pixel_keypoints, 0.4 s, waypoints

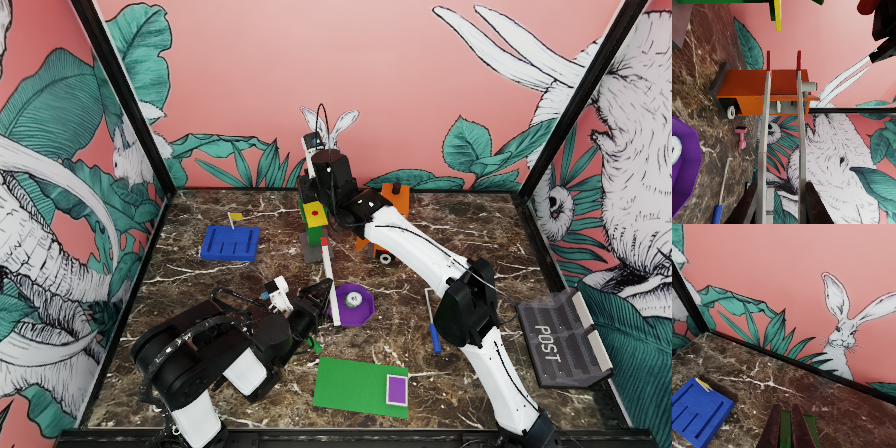R -64 -123 885, -39 -44 81, 91 -30 28, 8. L -19 142 834, 56 -64 53, 2 -63 -77, 32. Camera 887, 2 -64 -77

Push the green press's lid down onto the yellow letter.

R496481503472456509484451508 L459659501492587504492603498
